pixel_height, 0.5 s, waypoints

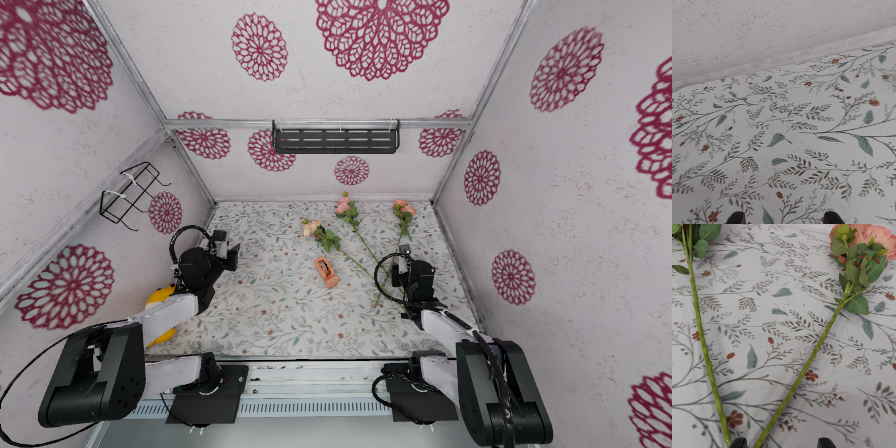R 228 697 399, -5 47 88, 99 -11 11, 37. L -374 646 441, 7 33 94, 98 17 -14, 41. Camera 797, 0 77 64, 100 0 0

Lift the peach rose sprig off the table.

R381268107469442498499 L251239207500559529499
